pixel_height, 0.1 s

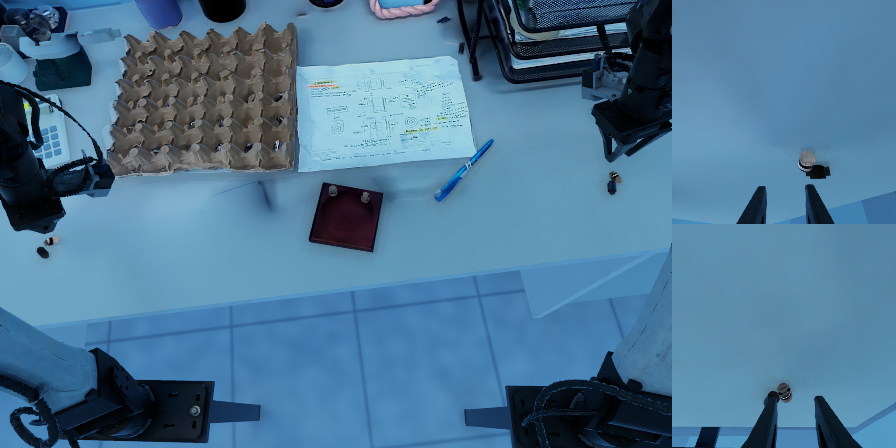R 407 649 381, 12 97 -23, 95 -5 30, 26. L -498 643 284, -32 94 -11, 50 7 -86, 26. Camera 687, -5 92 38, 100 6 0

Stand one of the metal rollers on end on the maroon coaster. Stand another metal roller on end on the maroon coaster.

R623162042488498501500 L042229044492501498500
